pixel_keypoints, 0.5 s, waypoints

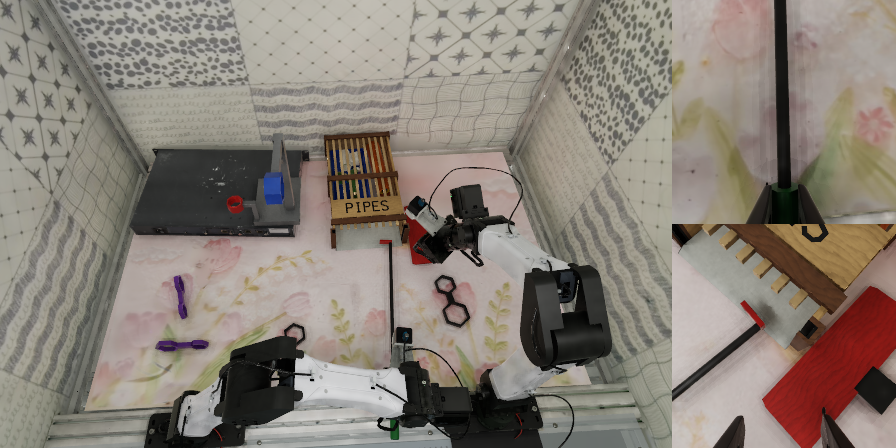R 213 45 984, -38 13 92, 69 -62 38, 48. L 123 322 852, 1 9 100, 100 9 -2, 17. Camera 928, -2 -57 -82

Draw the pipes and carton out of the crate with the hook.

R591541505565519522587513498 L514811422517774433508772433
